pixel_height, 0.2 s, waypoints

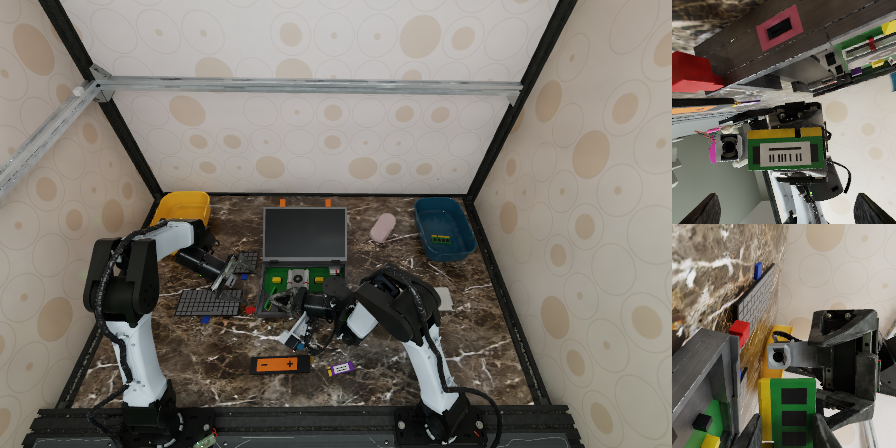R -143 793 404, -97 13 19, -16 -97 -16, 31. L -206 768 427, 85 47 -24, 40 -27 88, 75. Camera 875, 2 76 65, 100 -2 0

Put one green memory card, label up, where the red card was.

R275298092503498503495 L251287122494497496501
